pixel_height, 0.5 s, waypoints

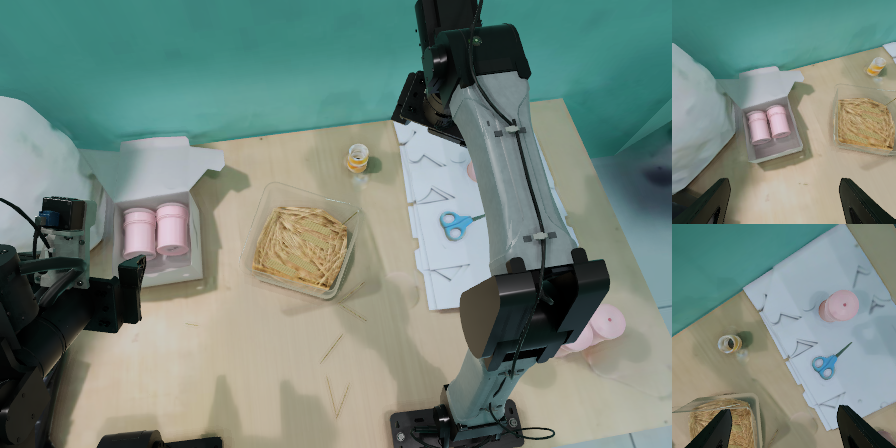R 149 600 419, 11 93 35, 92 4 -39, 75. L -274 553 191, 4 65 76, 99 6 -11, 81. Camera 849, 0 92 40, 100 0 0

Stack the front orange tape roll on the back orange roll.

R439125255501490500501 L106260296500500500501
